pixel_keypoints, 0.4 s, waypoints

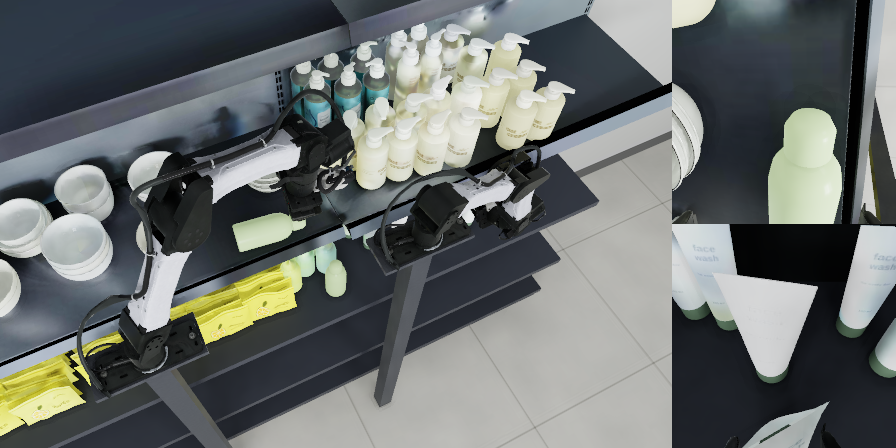R 434 -61 1810, -39 -37 84, 89 -38 24, 35. L -86 -49 1224, -16 35 92, 34 90 -28, 75. Camera 1116, 0 -54 -84

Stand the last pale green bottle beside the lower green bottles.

R662495502624483498651466505 L467431508468498506454443507
